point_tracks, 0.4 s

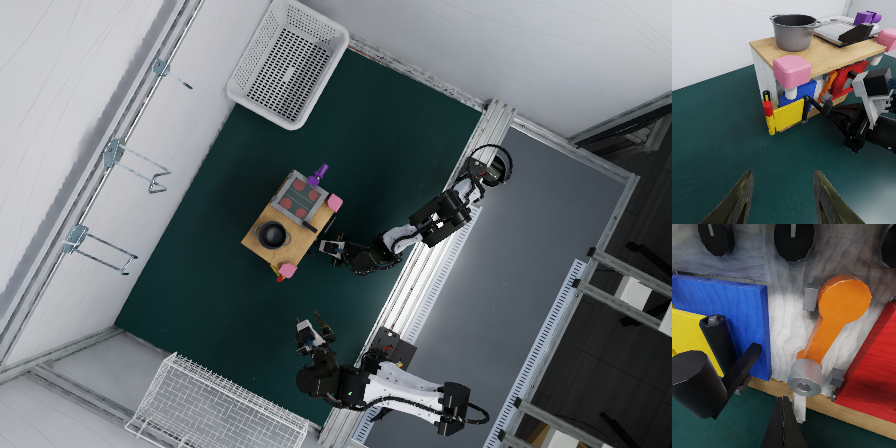R -63 58 1309, -94 -24 24, 26 -97 4, 0. L -81 254 1182, -40 -80 45, 90 -43 4, 50. Camera 1378, 0 -4 -100
0: (352.6, 253.2, 1.280)
1: (314.3, 246.1, 1.309)
2: (316.0, 239.8, 1.310)
10: (323.3, 357.3, 1.127)
11: (317.8, 310.8, 1.183)
12: (294.9, 321.9, 1.180)

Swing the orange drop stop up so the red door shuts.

0: (352.3, 253.0, 1.277)
1: (313.9, 245.9, 1.305)
2: (315.7, 239.5, 1.306)
10: (323.3, 357.3, 1.127)
11: (317.9, 310.8, 1.183)
12: (294.9, 321.9, 1.180)
